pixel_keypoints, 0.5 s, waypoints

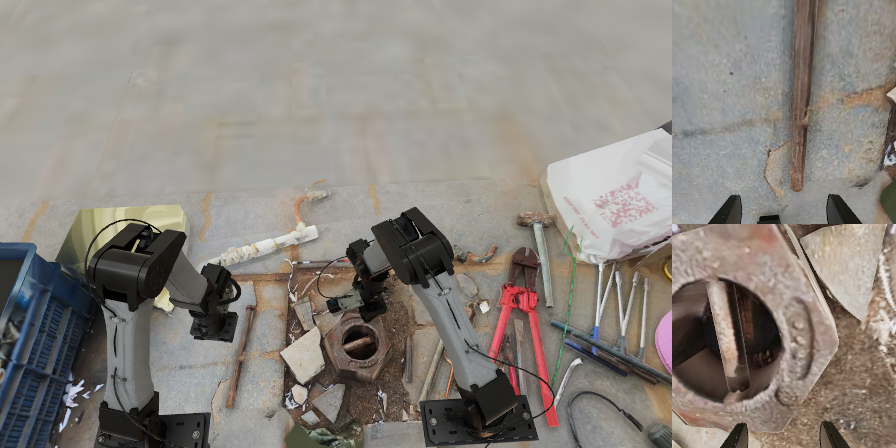R 80 245 1146, -9 67 74, -28 -73 62, 42. L -293 287 1066, 1 56 83, 100 7 -6, 49. Camera 1201, -1 -55 -83

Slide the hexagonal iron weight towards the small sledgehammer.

R530620485530676474520645482 L375640500401668500373664500
